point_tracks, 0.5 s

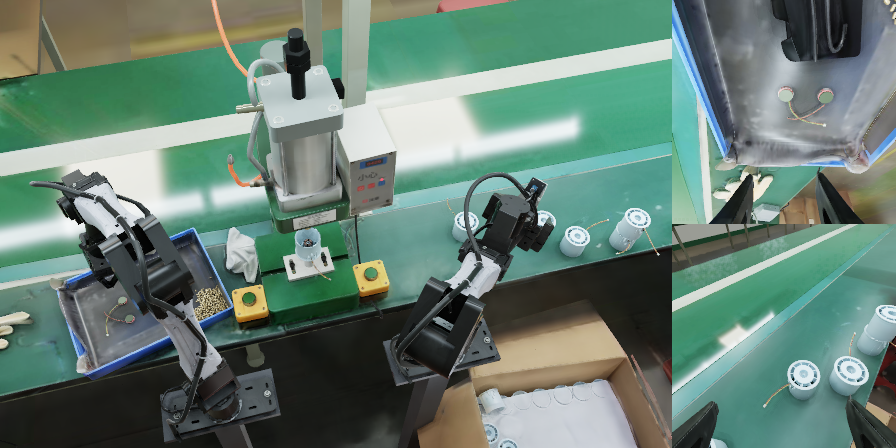R 401 -29 1313, 56 -41 73, 79 52 -32, 91. L -469 104 1267, -20 67 71, 53 69 -50, 42. Camera 1215, 0 -58 -82
0: (505.6, 234.1, 1.225)
1: (502.9, 197.1, 1.330)
2: (549.7, 224.0, 1.295)
10: (101.8, 236.3, 1.182)
11: (111.0, 286.2, 1.252)
12: (100.4, 264.1, 1.282)

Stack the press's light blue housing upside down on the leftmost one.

0: (474.5, 240.6, 1.221)
1: (468.4, 200.4, 1.324)
2: (516.9, 224.3, 1.295)
10: (101.8, 236.2, 1.182)
11: (110.9, 286.1, 1.252)
12: (100.3, 264.1, 1.282)
